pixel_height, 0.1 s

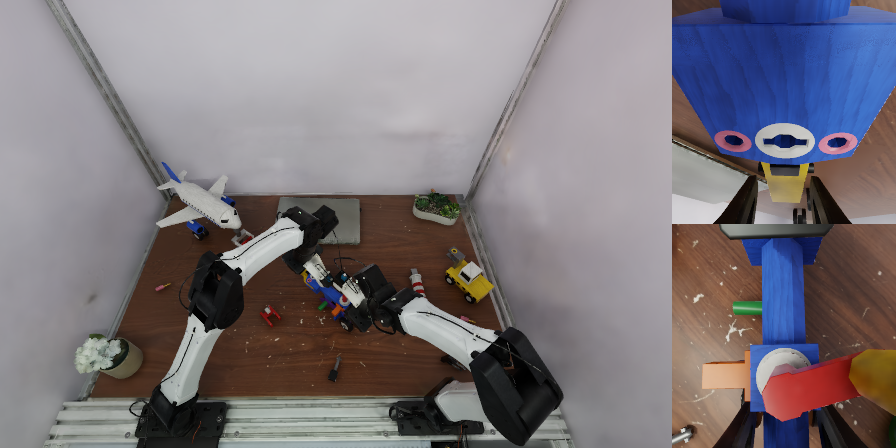R 53 826 368, -38 86 34, 67 0 74, 44. L -102 817 508, -18 96 21, -68 3 -73, 39. Camera 896, 0 78 63, 100 -1 0

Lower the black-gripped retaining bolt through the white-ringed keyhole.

R362313087494501496501 L298264097498495503501
